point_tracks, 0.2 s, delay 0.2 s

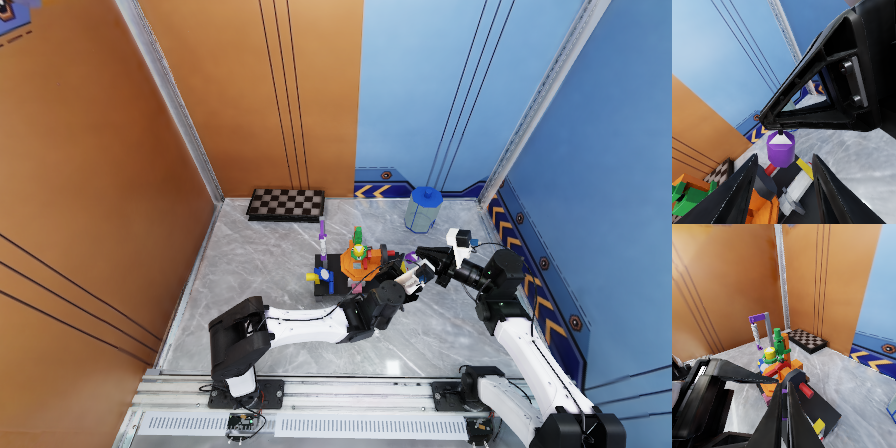R 222 72 721, -83 -40 38, 55 -58 60, 5. L 193 109 744, 54 -57 62, 70 71 3, 56. Camera 897, -1 -64 -77
0: (469.0, 273.7, 0.676)
1: (420.1, 254.9, 0.714)
2: (423.6, 248.8, 0.729)
10: (389.2, 297.9, 0.670)
11: (418.3, 274.8, 0.745)
12: (398.5, 254.8, 0.743)

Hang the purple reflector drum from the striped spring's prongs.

0: (469.0, 273.7, 0.676)
1: (420.5, 254.3, 0.715)
2: (423.3, 249.4, 0.727)
10: (392.8, 290.7, 0.677)
11: (421.0, 268.0, 0.752)
12: (401.4, 248.4, 0.749)
